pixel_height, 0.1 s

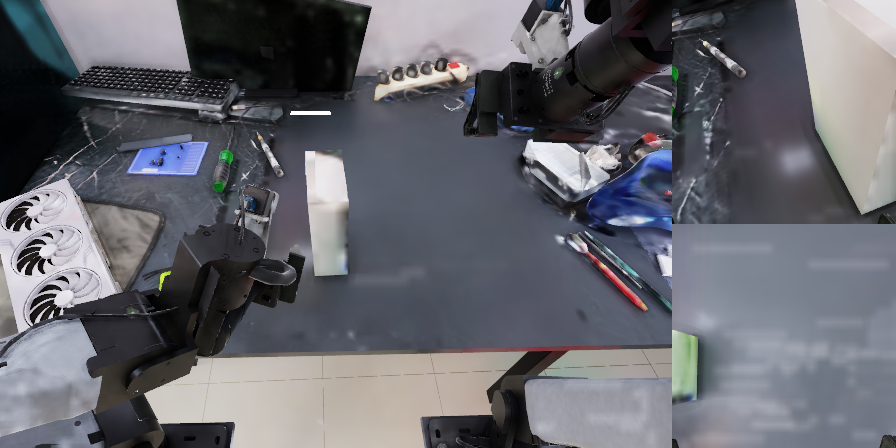R 212 276 383, -13 84 52, 99 12 5, 91. L -97 423 319, 16 43 89, 96 15 -24, 92. Camera 554, 1 77 64, 100 -1 0

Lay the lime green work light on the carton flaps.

R502135271498500501501 L256225151494531506501
